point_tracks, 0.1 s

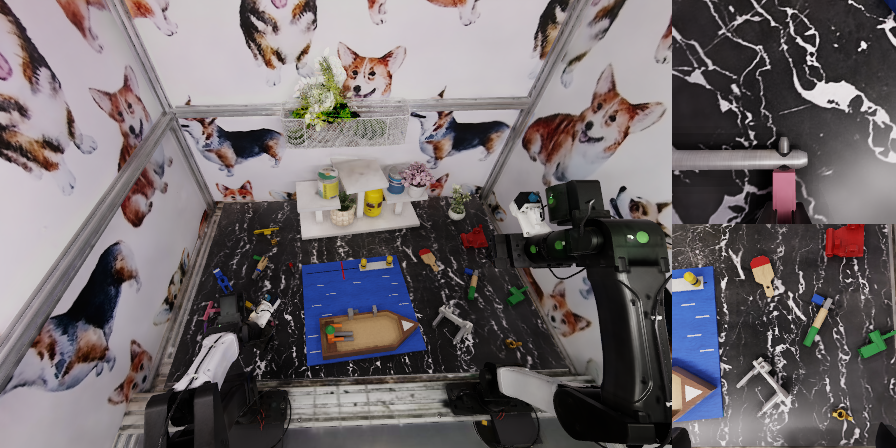R 381 64 628, -1 18 98, 100 -3 1, 90. L -202 314 860, 27 25 93, 87 34 -34, 9. Camera 863, -2 -66 -75
0: (551.8, 248.3, 0.510)
1: (485.8, 254.2, 0.628)
2: (535.9, 252.6, 0.629)
10: (245.7, 333.4, 0.748)
11: (272.0, 331.7, 0.855)
12: (264.3, 327.1, 0.865)

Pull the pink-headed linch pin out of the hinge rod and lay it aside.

0: (551.8, 248.2, 0.510)
1: (485.8, 254.2, 0.628)
2: (535.9, 252.6, 0.629)
10: (245.8, 333.8, 0.748)
11: (271.1, 331.2, 0.856)
12: (265.8, 328.0, 0.863)
